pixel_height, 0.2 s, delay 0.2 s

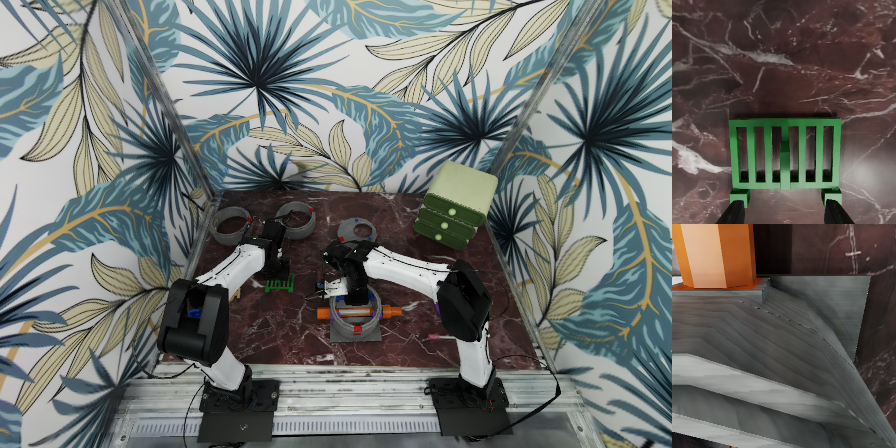R 70 822 349, 1 100 0, -3 0 100, 21. L -176 820 424, 0 98 21, 100 0 0, 43. Camera 890, 1 79 61, 100 -2 0

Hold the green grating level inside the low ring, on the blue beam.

R354297076501500501501 L277275070500500500499
